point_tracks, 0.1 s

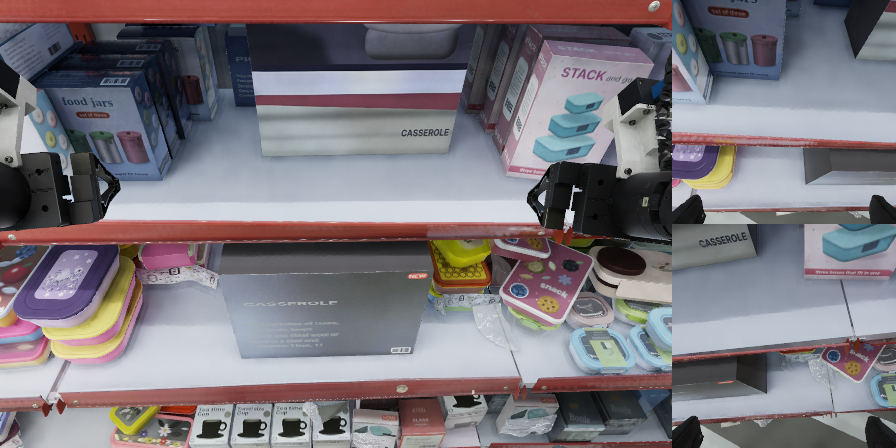R 267 -23 462, -6 -7 100, 99 12 7, 93. L -286 -37 442, 3 -13 99, 100 -8 -4, 93. Camera 428, 1 -73 -68
0: (669.2, 205.8, 0.342)
1: (527.6, 197.0, 0.458)
2: (624.5, 209.1, 0.466)
10: (-35.8, 196.9, 0.323)
11: (119.4, 184.7, 0.439)
12: (16.2, 194.1, 0.444)

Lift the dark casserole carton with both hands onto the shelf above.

0: (658.5, 237.0, 0.359)
1: (519.7, 217.7, 0.469)
2: (606.4, 240.8, 0.486)
10: (-28.0, 230.3, 0.338)
11: (126.3, 209.4, 0.449)
12: (35.5, 231.3, 0.465)
